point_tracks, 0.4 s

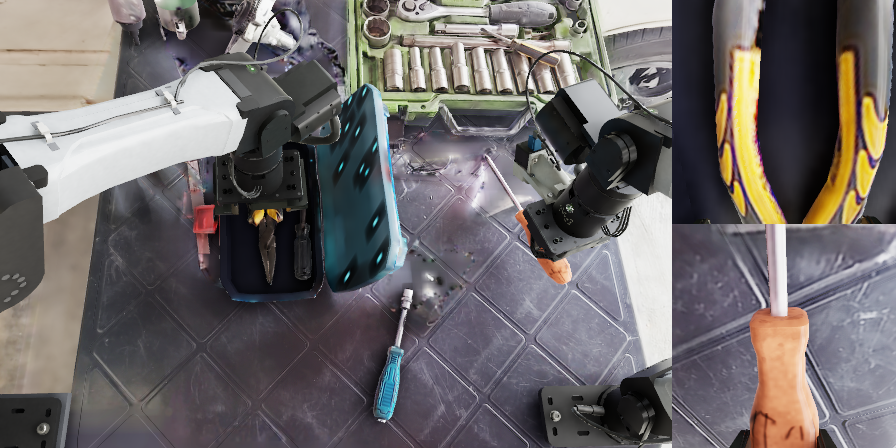R 273 28 691, -2 43 90, 93 -31 17, 29. L -99 -25 723, -8 37 93, 99 -7 11, 66. Camera 704, 5 -35 -94
0: (590.2, 202.7, 0.583)
1: (531.6, 251.9, 0.687)
2: (564.4, 239.8, 0.695)
10: (257.3, 162.5, 0.612)
11: (294.6, 203.0, 0.728)
12: (230.3, 207.2, 0.718)

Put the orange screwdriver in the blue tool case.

0: (608.5, 157.7, 0.495)
1: (543.7, 210.6, 0.604)
2: (559.0, 205.2, 0.608)
10: (242.0, 145.9, 0.576)
11: (285.7, 189.7, 0.692)
12: (217.8, 194.5, 0.684)
